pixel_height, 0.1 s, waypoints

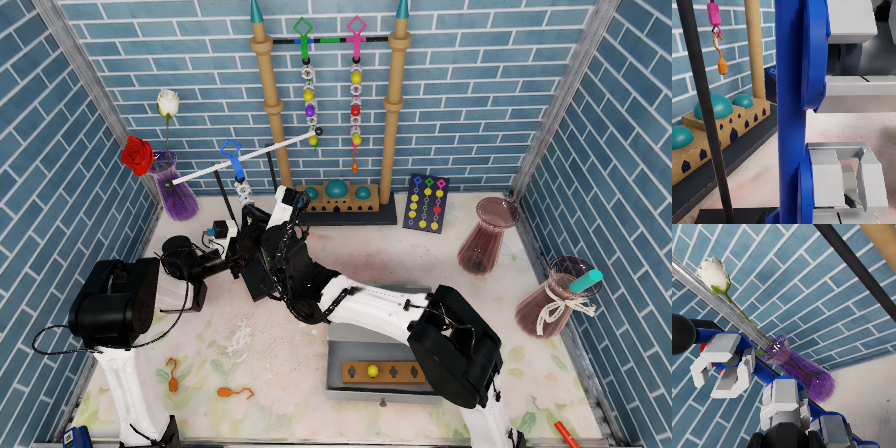R -190 540 498, -50 0 87, 61 71 35, 21. L -212 703 542, 88 1 47, 47 1 -88, 20. Camera 847, -2 76 65, 100 3 0

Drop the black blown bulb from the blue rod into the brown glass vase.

R251211305500499500490 L260244143500499499491
